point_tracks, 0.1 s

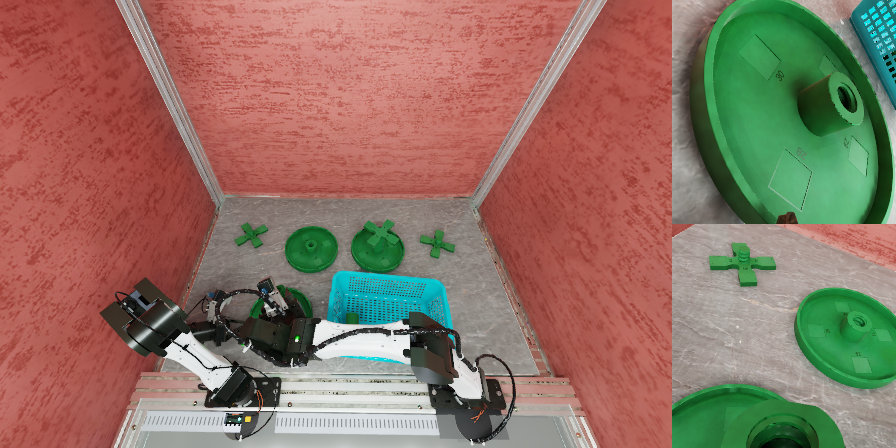R -154 198 746, -24 -40 88, 91 -40 7, 40. L -285 310 830, 82 3 57, 57 -1 -82, 1. Camera 878, 0 -63 -77
0: (283.7, 327.8, 0.640)
1: (270.6, 300.1, 0.744)
2: (290.5, 291.1, 0.748)
10: (200.6, 332.0, 0.762)
11: (244.6, 325.4, 0.822)
12: (242.7, 323.5, 0.839)

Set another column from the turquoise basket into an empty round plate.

0: (270.4, 332.3, 0.672)
1: (268.6, 296.0, 0.769)
2: (275.6, 294.9, 0.771)
10: (203.8, 333.4, 0.766)
11: (247.9, 326.8, 0.819)
12: (246.2, 324.9, 0.838)
